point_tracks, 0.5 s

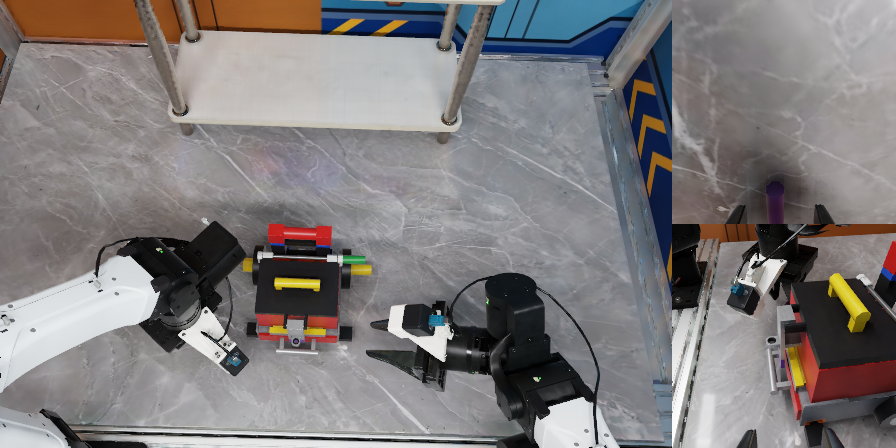R 56 153 777, -93 -3 37, 19 -89 42, 35. L -226 144 882, -15 33 93, -66 67 -34, 35. Camera 890, 2 -43 -90
0: (470.4, 349.9, 0.732)
1: (374.7, 360.5, 0.765)
2: (381.6, 320.2, 0.788)
10: (177.3, 304.3, 0.770)
11: (171.4, 334.0, 0.873)
12: (198.8, 307.3, 0.892)

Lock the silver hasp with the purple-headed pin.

0: (470.4, 350.0, 0.732)
1: (374.7, 360.9, 0.765)
2: (381.6, 319.8, 0.788)
10: (178.8, 305.0, 0.784)
11: (173.1, 333.5, 0.887)
12: (200.3, 306.9, 0.906)
